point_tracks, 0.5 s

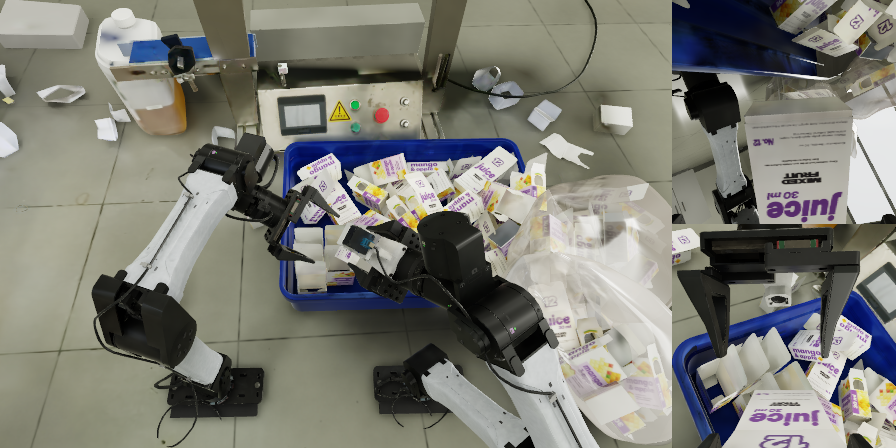R 46 40 592, -61 -24 76, 46 -88 9, 64. L -28 23 675, 83 45 33, 47 -88 2, 93. Camera 875, 2 -49 -87
0: (422.3, 274.0, 0.501)
1: (352.6, 271.6, 0.588)
2: (375.8, 226.1, 0.596)
10: (263.3, 206.0, 0.635)
11: (335.4, 209.5, 0.676)
12: (306.5, 263.3, 0.673)

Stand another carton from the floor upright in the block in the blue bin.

0: (422.3, 266.3, 0.505)
1: (357.2, 262.0, 0.599)
2: (386.5, 224.2, 0.612)
10: (240.0, 214.4, 0.662)
11: (307.7, 224.1, 0.718)
12: (272.7, 269.6, 0.721)
